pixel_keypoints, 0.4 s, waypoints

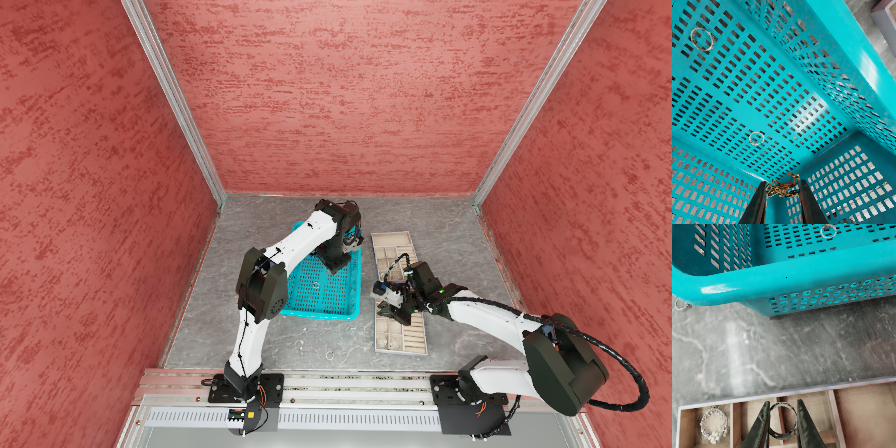R 140 266 836, -67 39 63, 23 -70 68, 21. L -11 142 859, -2 68 73, 63 58 -52, 25. Camera 880, 0 -63 -77

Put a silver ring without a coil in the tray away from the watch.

R596580564562605546562593540 L519547404525586420515578413
